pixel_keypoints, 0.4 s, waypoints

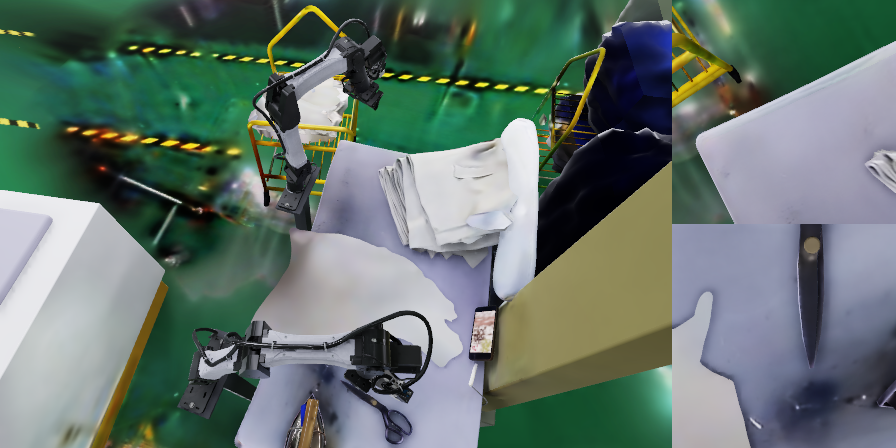R 69 365 916, -2 52 85, -57 69 -44, 43. L 101 -421 1273, 26 25 93, 76 55 -36, 82. Camera 1143, 1 -51 -86

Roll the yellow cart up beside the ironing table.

R532705500535702502520739498 L520281557533316564509308547
